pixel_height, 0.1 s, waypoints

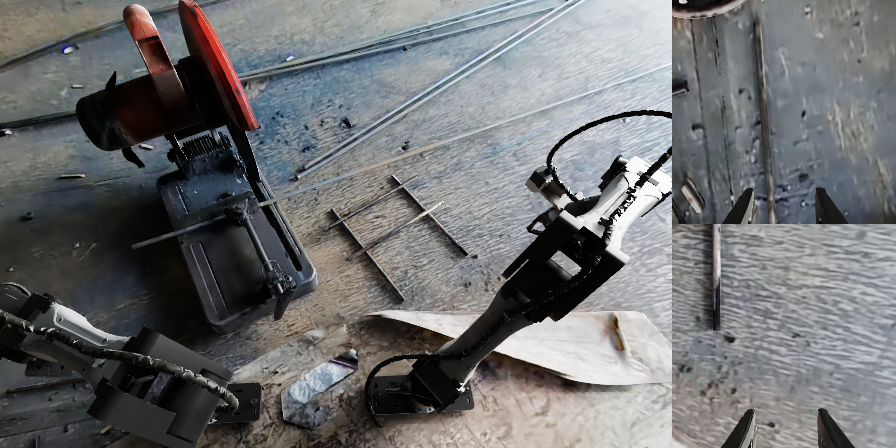R 439 714 429, -26 90 34, 82 2 57, 38. L -501 731 159, -44 90 -2, -9 -3 100, 38. Camera 842, 0 86 52, 100 0 0

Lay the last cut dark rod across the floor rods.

R539224129500500500499 L058365102497492497501
